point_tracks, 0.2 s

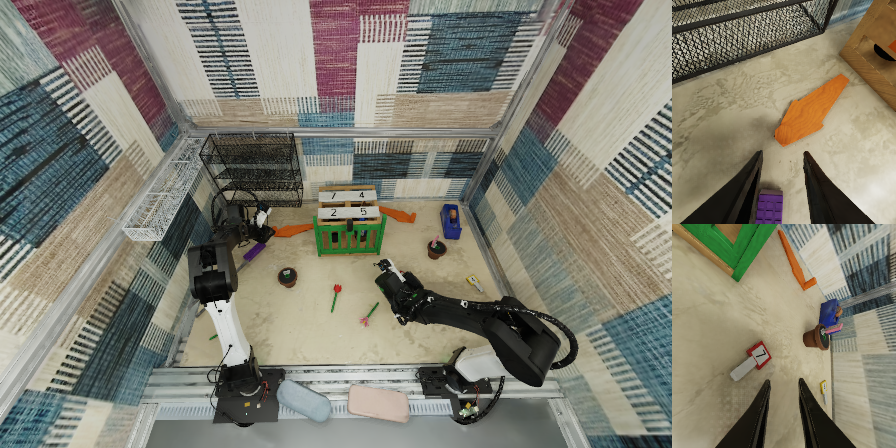R 250 187 897, 34 -27 90, 66 -61 -44, 29. L -281 27 1067, 38 -2 92, 87 36 -35, 41. Camera 897, -2 -64 -77
0: (403.7, 294.9, 0.789)
1: (401.8, 280.7, 0.908)
2: (412.8, 273.5, 0.887)
10: (248.5, 232.1, 0.957)
11: (274.4, 233.2, 1.057)
12: (263.0, 227.9, 1.078)

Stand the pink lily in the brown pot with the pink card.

0: (402.4, 296.8, 0.771)
1: (398.4, 285.7, 0.893)
2: (408.3, 274.7, 0.875)
10: (248.5, 232.1, 0.957)
11: (274.4, 233.3, 1.057)
12: (262.9, 227.9, 1.078)
